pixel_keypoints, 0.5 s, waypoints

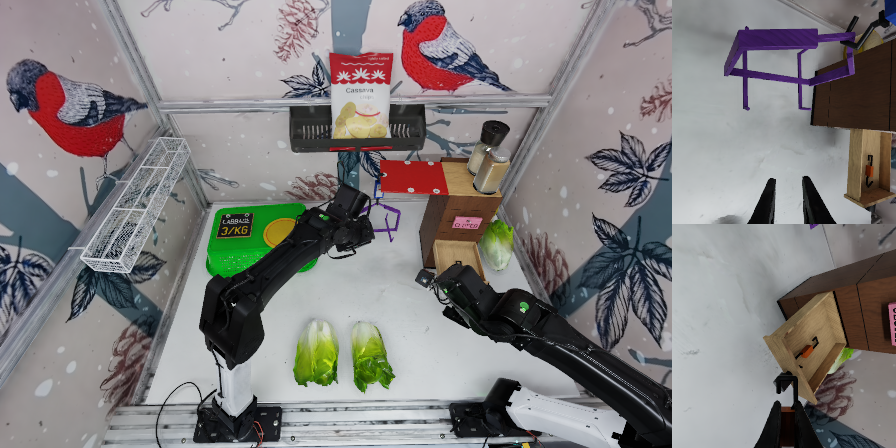R 290 159 745, 13 -7 99, 46 -88 -12, 10. L 77 35 846, 44 13 89, 85 -37 -36, 18. Camera 884, -1 -66 -75

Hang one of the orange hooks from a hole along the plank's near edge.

R625639490611607488611595487 L507507469537529450529540441
